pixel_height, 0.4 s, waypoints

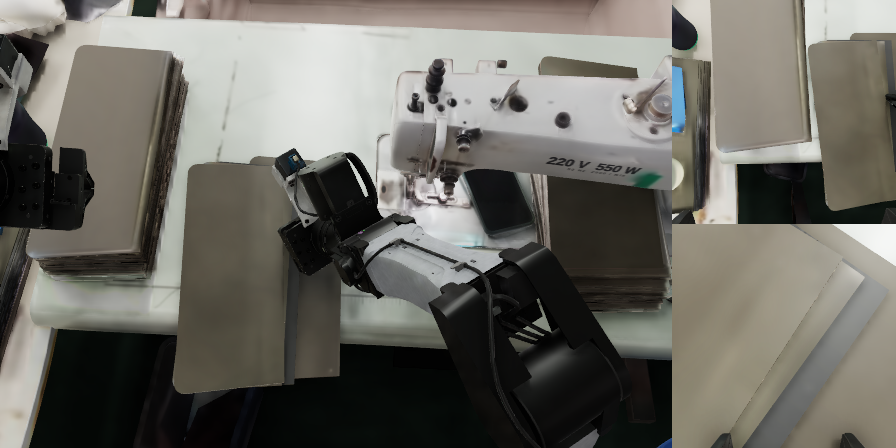R -43 805 366, -39 80 45, 81 7 58, 54. L -273 511 276, 2 89 46, 100 1 -7, 91. Camera 822, 0 91 42, 100 0 0

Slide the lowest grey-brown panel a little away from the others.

R316231009497502496498 L035185311500500500501
